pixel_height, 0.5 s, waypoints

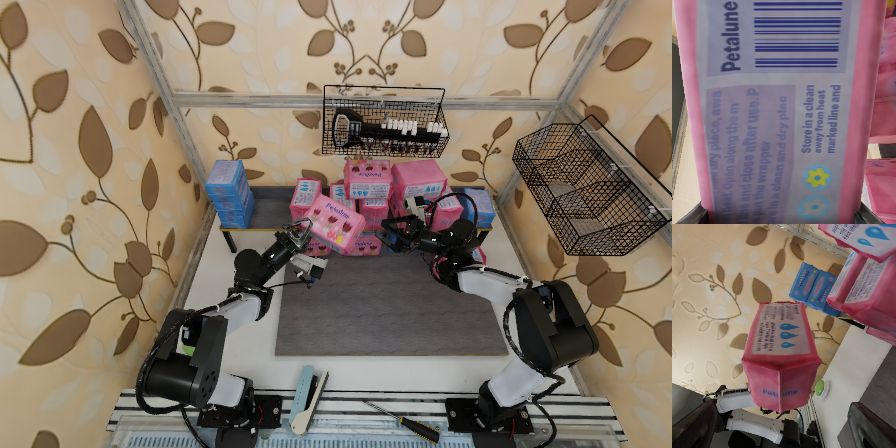R 119 598 484, -96 -12 23, -2 92 39, 92. L -63 586 490, 71 -27 66, -3 91 41, 66. Camera 882, 0 77 64, 100 0 0

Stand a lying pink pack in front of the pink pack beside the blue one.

R383229284500500500501 L311224296499500500460
